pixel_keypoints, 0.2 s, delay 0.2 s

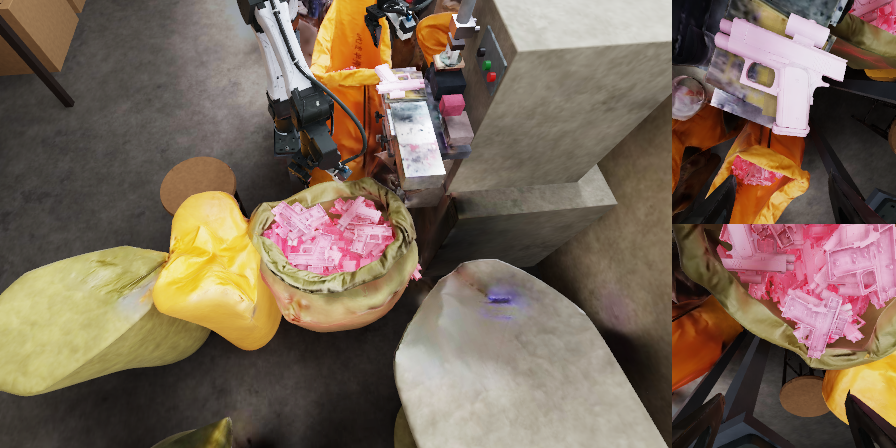R -61 -151 1009, -2 41 91, -58 74 -35, 87. L 147 -535 1050, 9 59 81, -88 42 -21, 65. Camera 811, 0 -45 -89

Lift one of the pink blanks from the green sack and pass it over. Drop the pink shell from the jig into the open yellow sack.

R464400537476419532453453535 L551177520538247520561236516
